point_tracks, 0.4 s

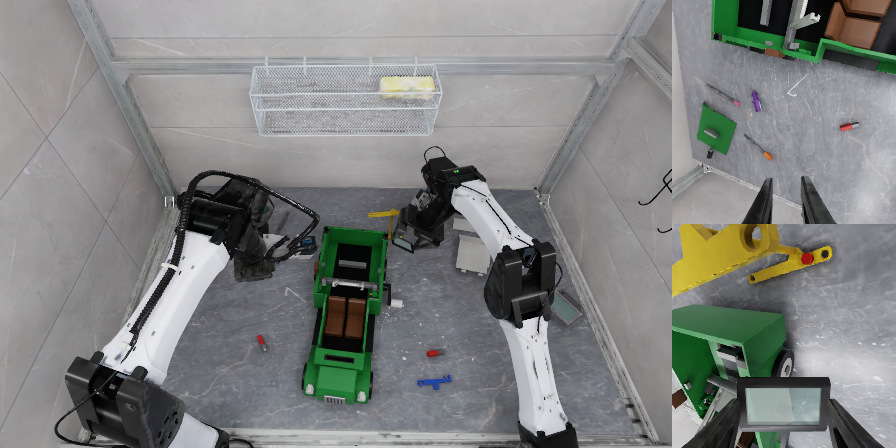R 173 42 984, -44 54 72, 88 41 24, 63. L -141 75 775, 10 32 94, 12 94 -33, 22. Camera 899, 0 -63 -78
0: (435.0, 214.1, 0.898)
1: (391.1, 234.1, 0.974)
2: (418.9, 247.4, 0.994)
10: (245.4, 246.1, 0.662)
11: (265.2, 272.6, 0.769)
12: (264.0, 251.8, 0.782)

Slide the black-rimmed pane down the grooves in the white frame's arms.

0: (428.7, 206.1, 0.845)
1: (382.3, 228.2, 0.908)
2: (395.1, 238.7, 0.922)
10: (263.5, 246.1, 0.657)
11: (270.8, 271.6, 0.766)
12: (274.2, 250.7, 0.778)
